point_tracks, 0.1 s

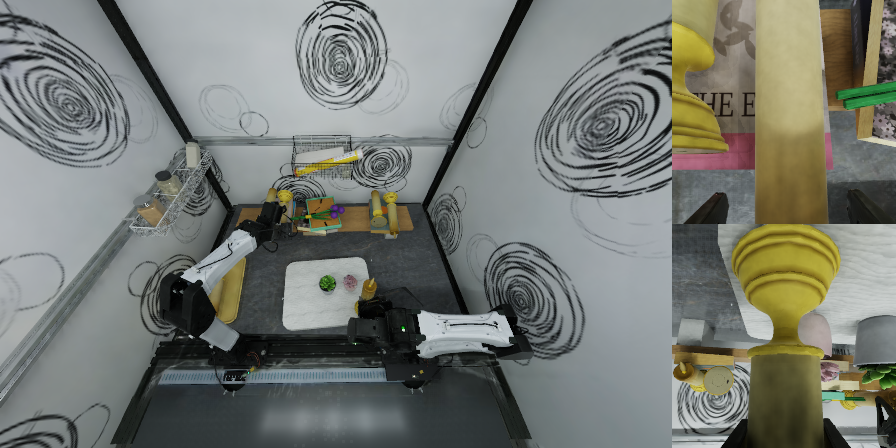R 104 250 694, -14 -18 97, -98 16 -11, 41. L -233 29 855, -5 1 100, 100 -2 5, 73. Camera 885, 0 -63 -78
0: (379.3, 321.7, 0.577)
1: (375.7, 296.9, 0.697)
2: (358.3, 300.5, 0.690)
10: (272.0, 231.9, 0.735)
11: (290.9, 230.7, 0.857)
12: (268.3, 231.3, 0.853)

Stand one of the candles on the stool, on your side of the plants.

0: (378.3, 322.1, 0.577)
1: (379.0, 296.8, 0.700)
2: (352.0, 301.9, 0.688)
10: (273.2, 231.1, 0.747)
11: (292.1, 229.3, 0.869)
12: (270.0, 229.9, 0.866)
